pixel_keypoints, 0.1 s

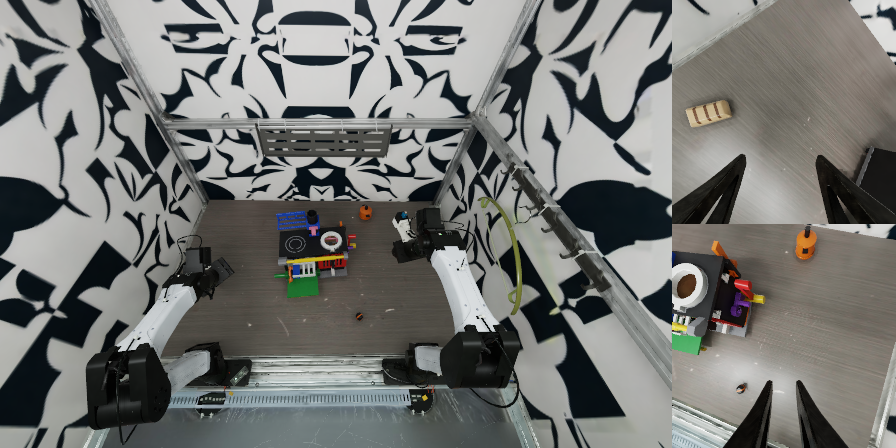R 203 90 806, -24 20 95, 94 -18 28, 25. L -412 179 858, -19 11 97, 74 -63 22, 77. Camera 891, 1 -63 -77

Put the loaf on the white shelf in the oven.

R601565467573563479588559475 L367596514375572506350610472
